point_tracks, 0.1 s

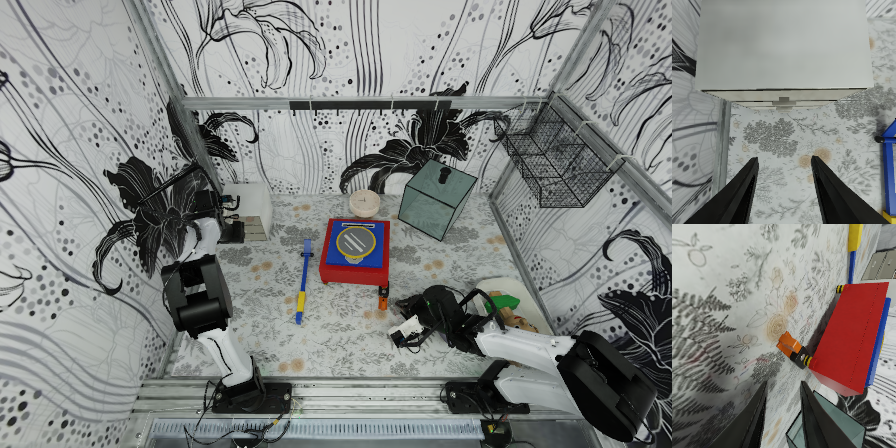R 200 255 885, -50 2 87, -48 -84 -25, 36. L -336 38 961, 0 16 99, 100 -2 0, 52. Camera 901, -1 -63 -77
0: (433.4, 318.6, 0.781)
1: (406.1, 315.4, 0.892)
2: (398.3, 301.2, 0.878)
10: (219.4, 230.4, 0.843)
11: (244.8, 235.2, 0.961)
12: (222.9, 235.7, 0.961)

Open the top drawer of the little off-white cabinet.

0: (433.3, 318.6, 0.781)
1: (406.1, 315.2, 0.892)
2: (398.3, 301.3, 0.878)
10: (219.4, 230.4, 0.843)
11: (244.5, 235.2, 0.961)
12: (223.2, 235.7, 0.961)
